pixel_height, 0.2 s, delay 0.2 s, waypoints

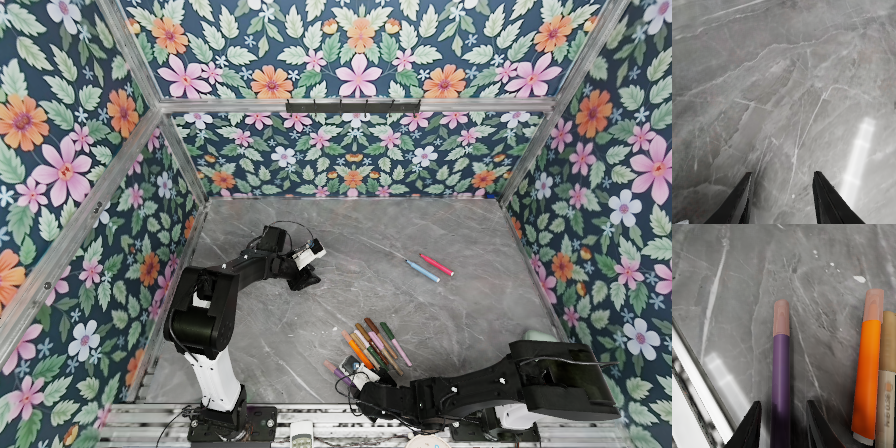R 45 876 197, -54 73 42, 61 0 79, 36. L -74 836 491, 65 72 25, 44 -9 -89, 41. Camera 903, -1 77 64, 100 1 0

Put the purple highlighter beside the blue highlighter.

R355385022500501501499 L314275067500500498501
